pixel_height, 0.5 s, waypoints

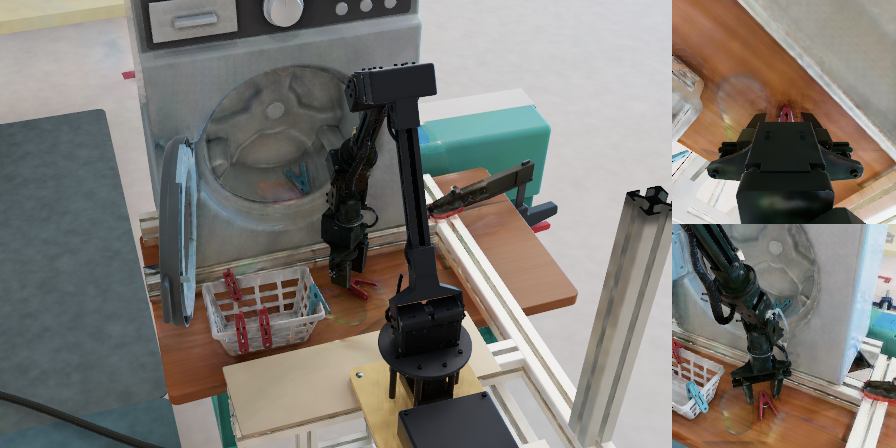R 19 886 975, 0 100 -3, 49 2 87, 34. Camera 915, 0 63 77, 100 0 0

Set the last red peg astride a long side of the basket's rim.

R348280013501498500494
